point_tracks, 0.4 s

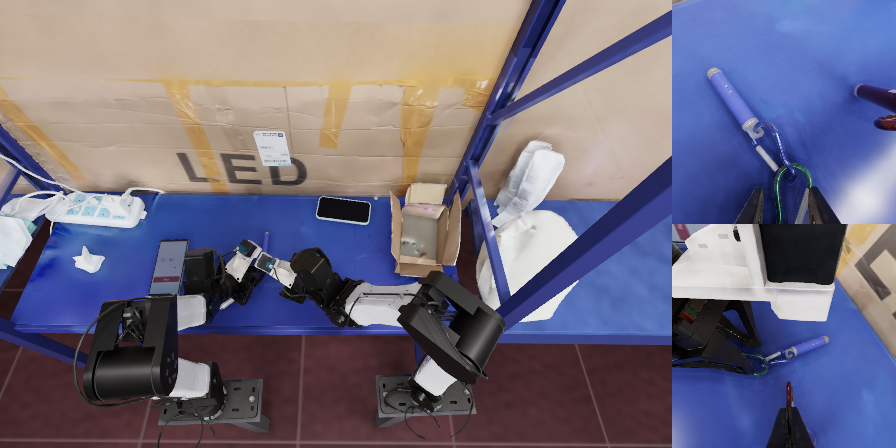R -129 103 891, -64 -20 74, 44 -89 14, 3. L -202 123 953, 47 -18 87, 79 53 -32, 30. Camera 897, 2 -53 -85
0: (311.2, 284.0, 0.802)
1: (279.1, 272.2, 0.890)
2: (283.6, 263.3, 0.893)
10: (221.4, 288.3, 0.849)
11: (263.3, 278.5, 0.945)
12: (249.0, 267.3, 0.961)

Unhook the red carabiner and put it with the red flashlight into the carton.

0: (332.3, 264.6, 0.746)
1: (304.1, 247.9, 0.845)
2: (310.3, 241.5, 0.848)
10: (218.5, 288.8, 0.835)
11: (260.9, 278.8, 0.932)
12: (246.4, 267.7, 0.947)
